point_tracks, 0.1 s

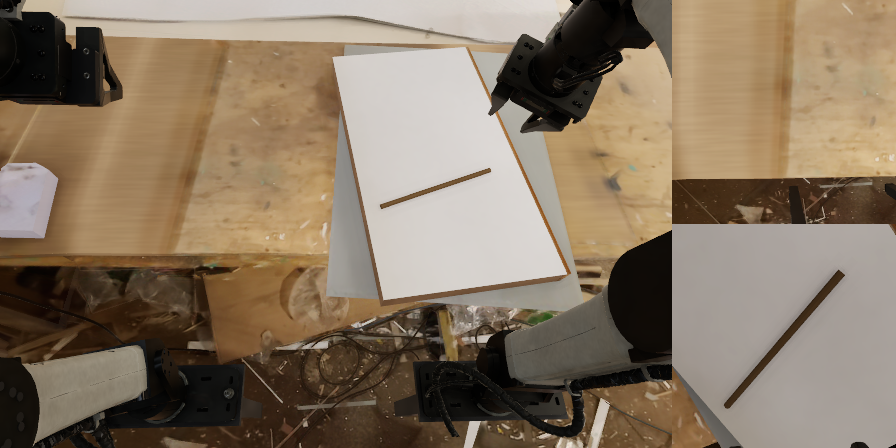R 232 -143 508, -8 24 97, 87 50 -5, 44. L -277 -140 394, -2 -3 100, 100 1 2, 94. Camera 618, 2 -46 -89
0: (572.5, 55.5, 0.392)
1: (489.9, 103.8, 0.510)
2: (533.1, 127.4, 0.507)
10: (-49.7, 33.8, 0.274)
11: (121.7, 88.6, 0.395)
12: (8.9, 86.9, 0.393)

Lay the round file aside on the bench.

0: (541.3, 67.5, 0.424)
1: (474.9, 113.6, 0.544)
2: (511.2, 141.8, 0.532)
